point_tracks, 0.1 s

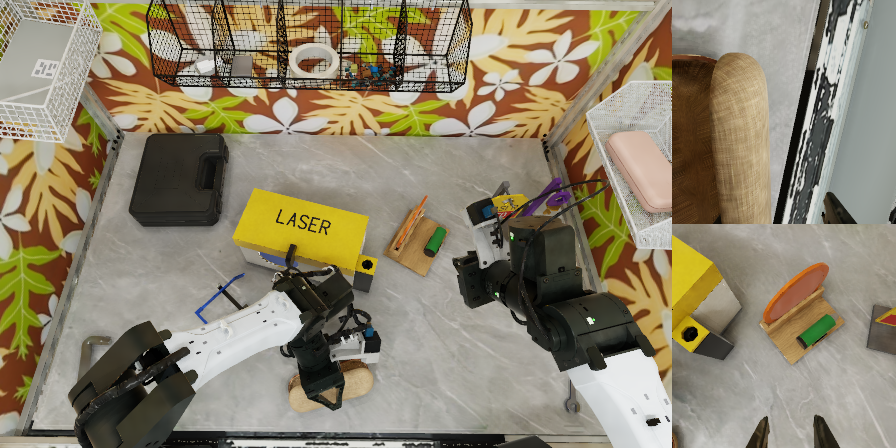R 210 61 647, -22 -18 96, 94 -29 16, 28. L -6 302 709, 33 85 41, 20 36 -91, 46. Camera 834, 1 -46 -89
0: (512.7, 285.7, 0.532)
1: (451.8, 265.8, 0.643)
2: (477.9, 256.7, 0.651)
10: (308.6, 344.4, 0.660)
11: (336.6, 407.4, 0.680)
12: (329.4, 380.0, 0.739)

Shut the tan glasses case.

0: (512.8, 285.6, 0.532)
1: (451.8, 265.8, 0.643)
2: (478.0, 256.7, 0.651)
10: (309.8, 350.7, 0.638)
11: (336.6, 407.5, 0.678)
12: (328.0, 375.8, 0.732)
